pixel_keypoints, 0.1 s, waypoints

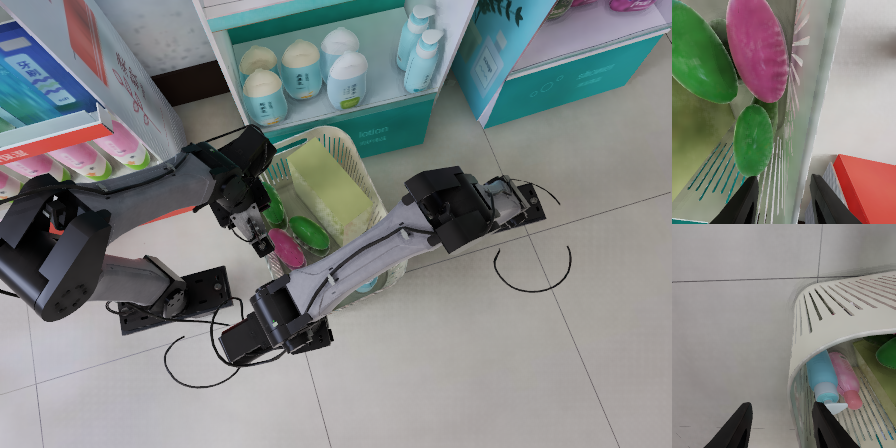R -41 172 775, 12 26 96, -24 -93 28, 45. L -173 -25 873, 5 23 97, -87 49 -7, 39. Camera 854, 0 -26 -97

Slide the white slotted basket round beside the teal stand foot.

R466638530481660533474612524 L398454501403491501426472500
